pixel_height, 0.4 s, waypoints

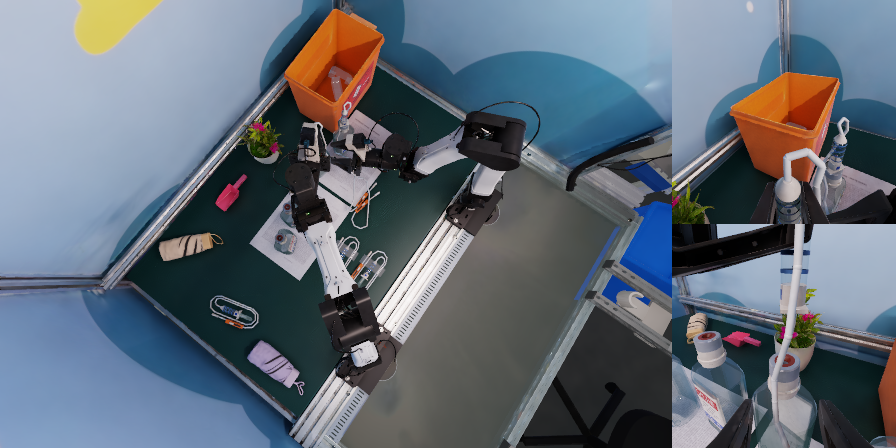R -7 787 357, -99 5 15, 15 0 99, 44. L -55 682 362, 11 12 99, 99 0 -11, 17. Camera 941, 0 98 18, 100 0 0

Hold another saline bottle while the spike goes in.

R324151159500500500501 L315138247501500499483
